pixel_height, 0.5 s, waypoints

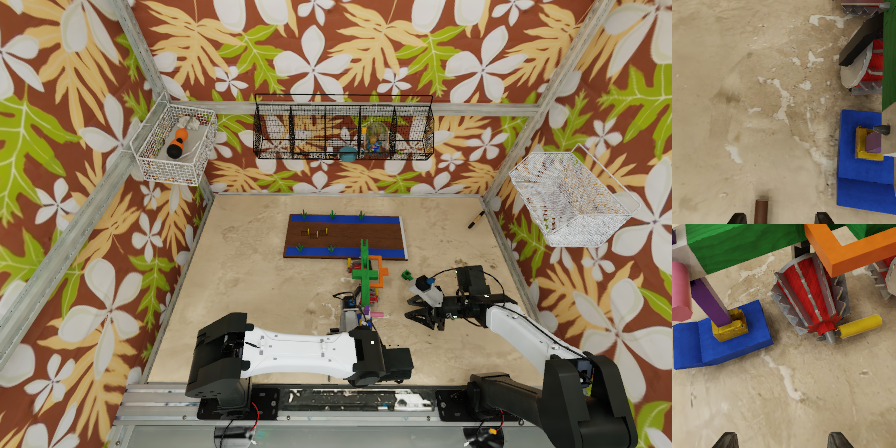R 217 783 329, -80 57 19, 34 15 93, 42. L 22 738 247, -15 75 64, 99 12 9, 34. Camera 874, 1 78 63, 100 -1 0

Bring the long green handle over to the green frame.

R421301081474524463501 L325337134448495511499
